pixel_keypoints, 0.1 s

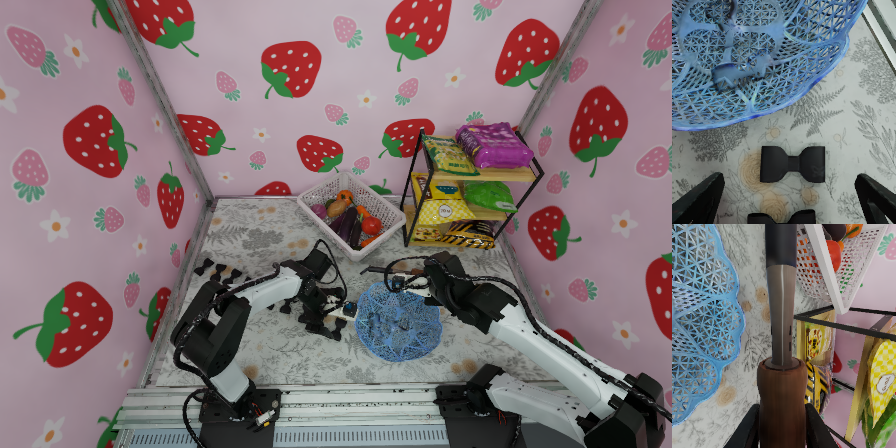R 247 140 800, -5 -12 99, 6 -99 -11, 30. L 2 277 845, 52 68 51, -38 73 -58, 91. Camera 885, 0 -63 -77

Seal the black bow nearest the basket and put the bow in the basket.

R608599499589585498591569500 L477609500
